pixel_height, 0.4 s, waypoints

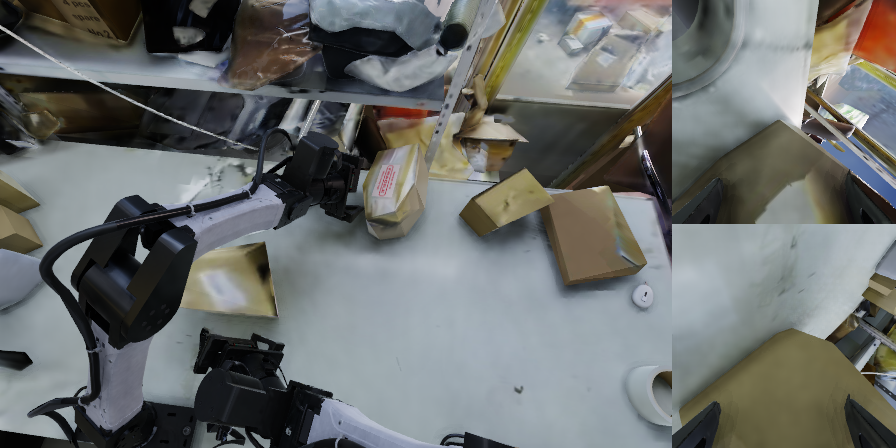R -179 623 72, -56 58 59, -71 -70 2, 88. L 58 643 381, 68 61 40, 16 -66 73, 87. Camera 700, 0 91 42, 100 0 0

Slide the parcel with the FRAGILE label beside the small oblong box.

R229335057500495493499 L363187057500500500499
